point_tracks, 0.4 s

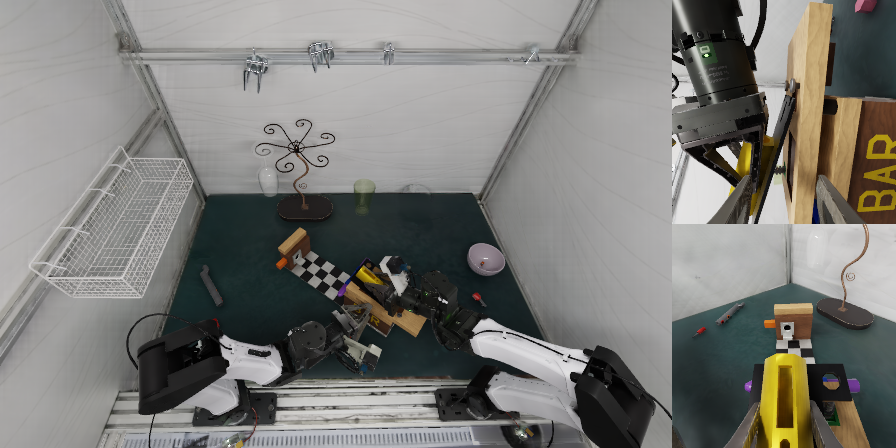R 97 150 787, -78 -26 57, 60 -59 54, 32. L 76 227 761, 79 -39 47, -4 73 68, 45. Camera 887, 1 -65 -76
0: (415.4, 299.6, 0.718)
1: (367.7, 288.1, 0.773)
2: (378.2, 274.3, 0.801)
10: (327.9, 340.1, 0.705)
11: (364.6, 319.8, 0.783)
12: (367.3, 306.2, 0.739)

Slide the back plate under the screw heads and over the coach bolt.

0: (415.2, 300.7, 0.721)
1: (370.9, 284.7, 0.784)
2: (374.9, 279.3, 0.795)
10: (327.9, 340.1, 0.705)
11: (364.5, 319.8, 0.783)
12: (367.3, 306.1, 0.739)
